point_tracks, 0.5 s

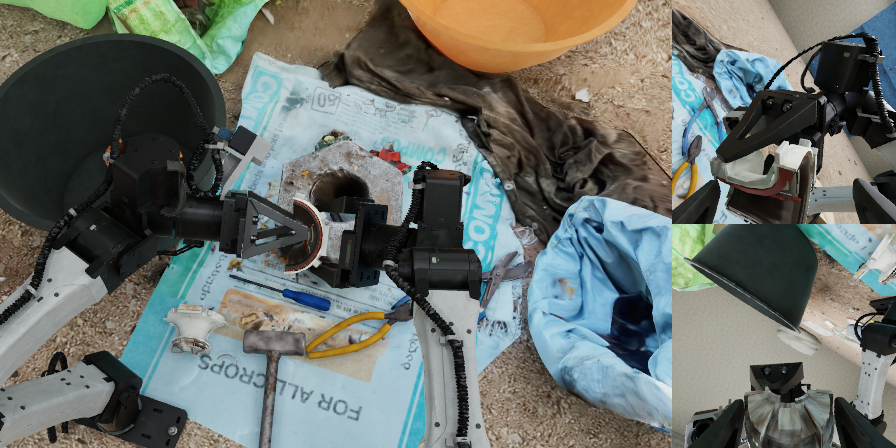R -31 15 871, -86 -13 49, -12 99 5, 65. L -51 4 832, 98 11 14, 13 12 -98, 93. Camera 1051, 0 -49 -87
0: (396.3, 249.5, 0.813)
1: (315.7, 202.7, 0.869)
2: (307.8, 267.8, 0.874)
10: (196.0, 216.3, 0.816)
11: (298.2, 233.3, 0.777)
12: (291.9, 221.4, 0.888)

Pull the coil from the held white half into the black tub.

0: (396.1, 249.3, 0.812)
1: (312.9, 218.4, 0.868)
2: (308.8, 252.5, 0.871)
10: (204.8, 220.5, 0.829)
11: (306.9, 235.0, 0.793)
12: (296.8, 227.4, 0.905)
